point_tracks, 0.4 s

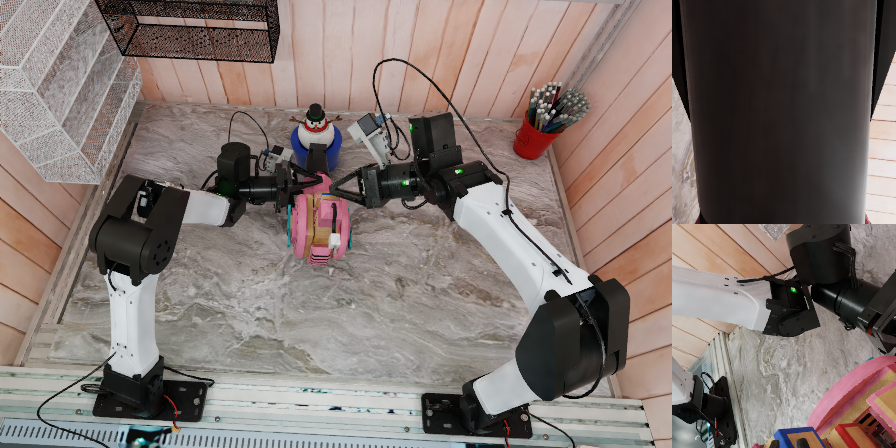R 2 -62 716, -92 7 38, 35 -26 90, 7. L -47 -79 918, 97 -4 25, 19 -53 -82, 60. Camera 853, 2 -50 -86
0: (405.3, 180.3, 0.671)
1: (334.3, 189.6, 0.704)
2: (339.6, 186.9, 0.728)
10: (259.9, 189.2, 0.888)
11: (317.4, 177.1, 0.885)
12: (312.1, 198.8, 0.951)

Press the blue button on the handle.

0: (405.5, 208.0, 0.665)
1: (334.2, 217.7, 0.700)
2: (339.8, 214.8, 0.724)
10: (260.0, 188.0, 0.887)
11: (317.2, 178.3, 0.888)
12: (312.8, 196.3, 0.943)
